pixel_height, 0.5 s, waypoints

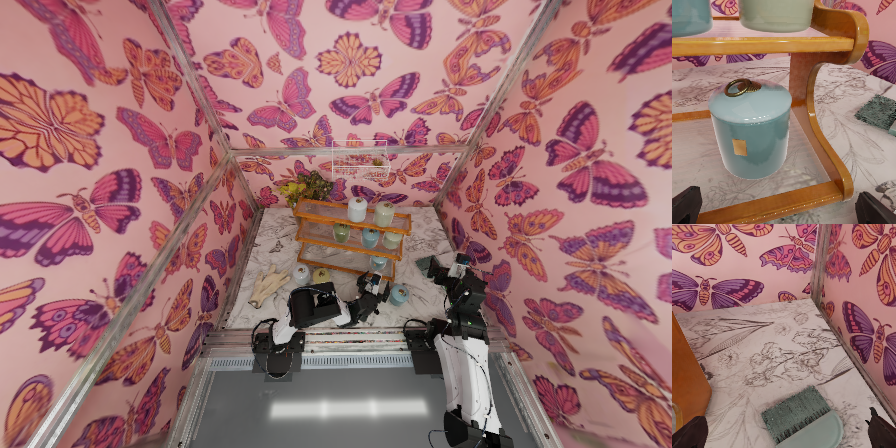R 420 672 346, 20 26 94, 98 1 -20, 94. L 174 804 341, 49 15 86, 87 -1 -50, 93. Camera 893, -1 77 63, 100 1 0

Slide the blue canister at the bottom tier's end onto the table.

R446263226501499499500 L375273076501493502501
